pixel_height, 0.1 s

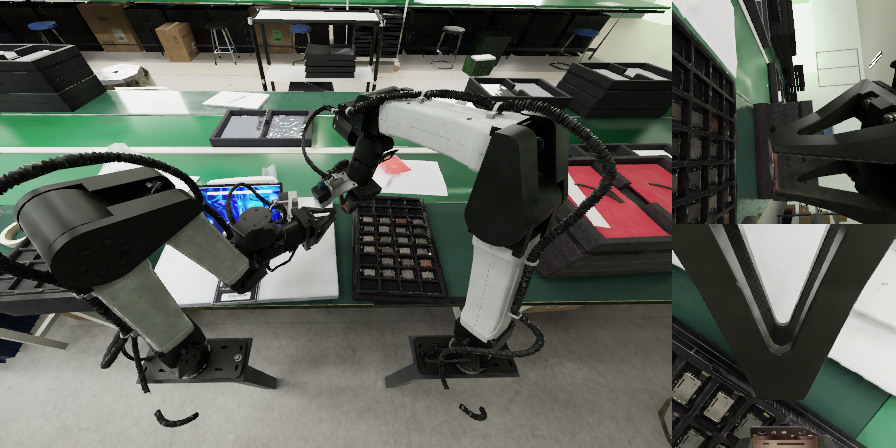R 35 425 391, -23 97 -6, -58 -9 81, 28. L -7 428 361, 81 4 58, 9 -99 -6, 23. Camera 558, 1 79 62, 100 -1 0

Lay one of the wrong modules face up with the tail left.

R347204140499500501496 L331215134501500499499
